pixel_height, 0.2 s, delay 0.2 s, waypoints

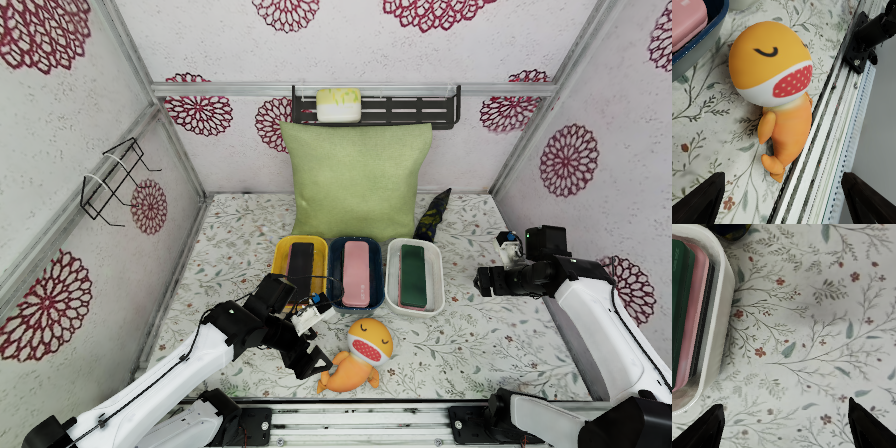R 401 641 341, -2 91 41, 100 1 2, 85. L -39 664 187, 67 74 -6, 41 -44 -80, 86. Camera 793, 0 77 64, 100 0 0

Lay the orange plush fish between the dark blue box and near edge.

R495283151500500499501 L318353128496501500501
